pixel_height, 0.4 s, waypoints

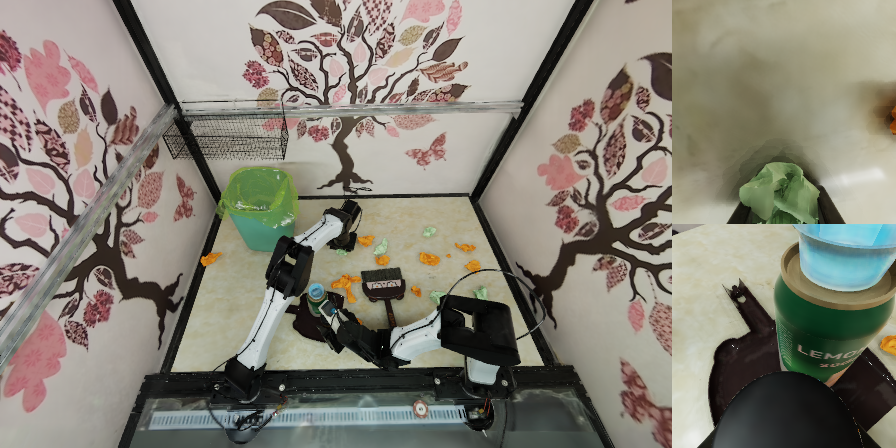R -39 828 293, -64 50 58, 67 0 74, 57. L 13 874 596, 5 97 24, 97 0 -23, 34. Camera 888, -1 77 63, 100 1 0

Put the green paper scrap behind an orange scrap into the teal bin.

R338327079499503497501 L343245028502502498466
